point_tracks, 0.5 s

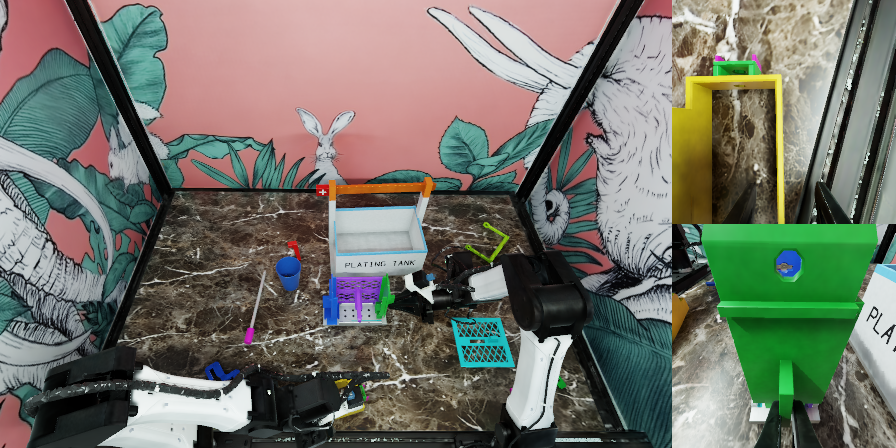R 141 196 931, -97 16 18, -1 -76 65, 7. L -19 404 783, 43 48 77, 27 74 -61, 39. Camera 887, 1 -64 -76
0: (443.6, 297.6, 0.909)
1: (394.2, 308.8, 0.922)
2: (393.1, 299.0, 0.940)
10: (297.3, 414.7, 0.691)
11: (330.7, 435.6, 0.765)
12: (323.3, 405.1, 0.801)

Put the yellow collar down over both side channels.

0: (443.6, 297.6, 0.909)
1: (394.0, 307.5, 0.925)
2: (393.2, 300.2, 0.937)
10: (303.0, 413.4, 0.703)
11: (337.4, 433.3, 0.775)
12: (329.4, 402.8, 0.813)
